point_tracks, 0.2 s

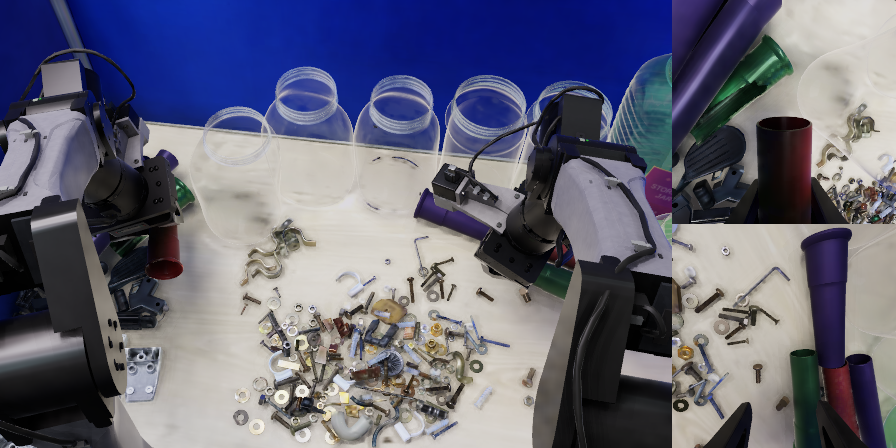R 195 33 842, -12 31 94, 55 -77 32, 49. L -205 -5 851, 25 29 92, 94 -29 -16, 31. Camera 811, 0 -53 -85
0: (542.0, 220.3, 0.729)
1: (487.8, 275.2, 0.831)
2: (515.3, 229.3, 0.853)
10: (109.0, 184.7, 0.740)
11: (183.0, 213.2, 0.847)
12: (143.9, 225.6, 0.855)

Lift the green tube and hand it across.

0: (546.7, 218.7, 0.739)
1: (502.5, 277.4, 0.841)
2: (526.9, 230.5, 0.862)
10: (112.7, 186.4, 0.752)
11: (167.2, 223.8, 0.861)
12: (151.6, 228.0, 0.863)
